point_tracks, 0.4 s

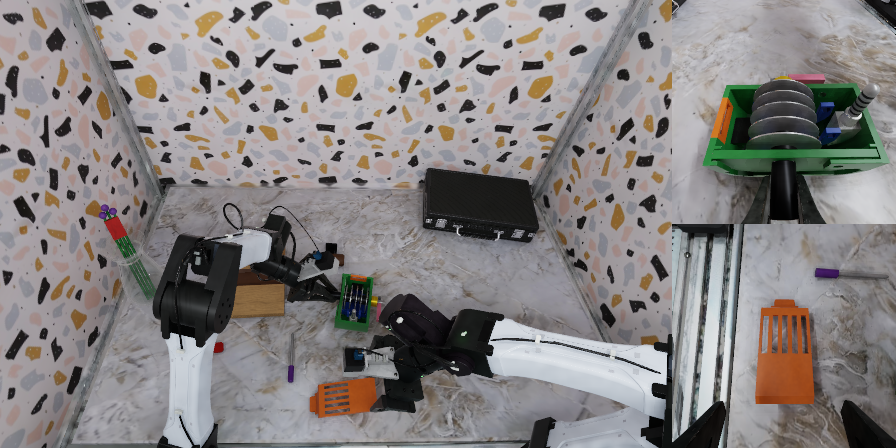R 68 291 727, -54 57 61, -6 -76 65, 83. L -11 162 918, 84 46 30, -15 73 -67, 18. Camera 848, 3 -66 -75
0: (417.0, 359.3, 0.653)
1: (376.8, 413.4, 0.693)
2: (369.8, 355.7, 0.760)
10: (285.8, 272.6, 0.881)
11: (330.0, 301.4, 0.905)
12: (332.6, 287.5, 0.931)

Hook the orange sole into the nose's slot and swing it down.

0: (408.3, 367.4, 0.683)
1: (370.5, 419.0, 0.723)
2: (364.7, 362.6, 0.791)
10: (285.8, 272.7, 0.881)
11: (330.2, 300.5, 0.907)
12: (332.4, 288.5, 0.929)
